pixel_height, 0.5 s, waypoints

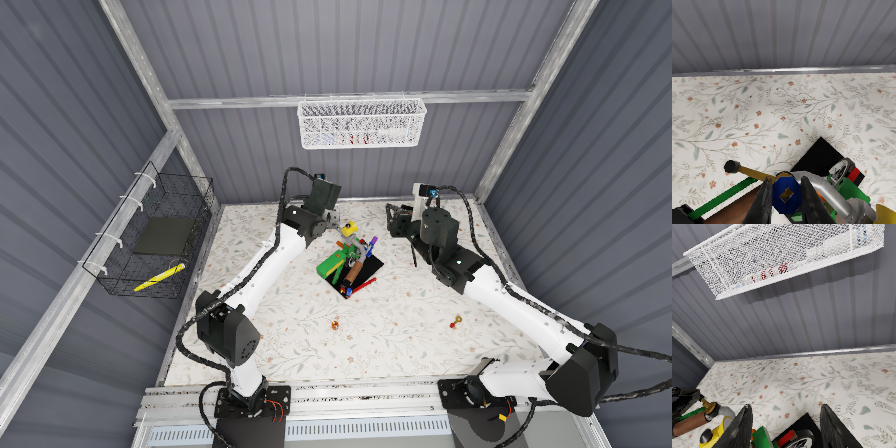R 157 559 515, -32 19 93, 91 34 24, 47. L -46 615 548, 4 66 75, 100 -3 -2, 21. Camera 898, -1 77 64, 100 1 0

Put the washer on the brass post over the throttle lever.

R396208338500500500500 L323214278499500501479
